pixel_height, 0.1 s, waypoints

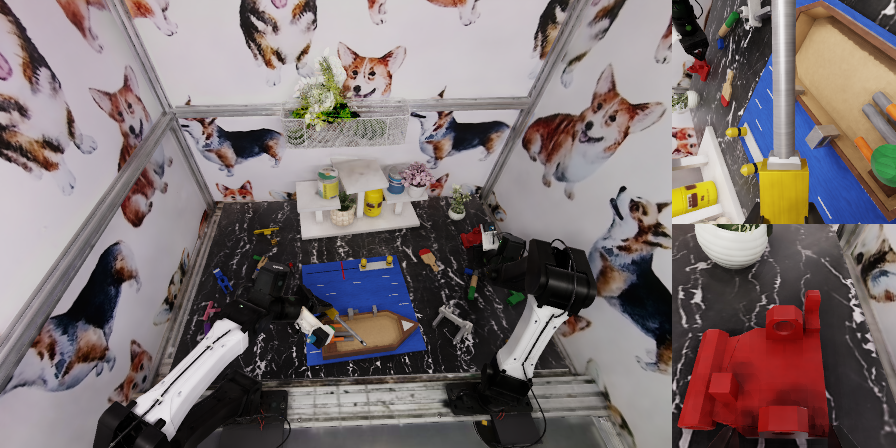R 508 825 621, 14 50 85, 97 -22 -3, 43. L -36 697 327, 77 58 25, -41 76 -51, 19. Camera 863, -1 75 66, 100 2 0

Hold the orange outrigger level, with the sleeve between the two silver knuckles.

R482244039502500499501 L326309165500500500481
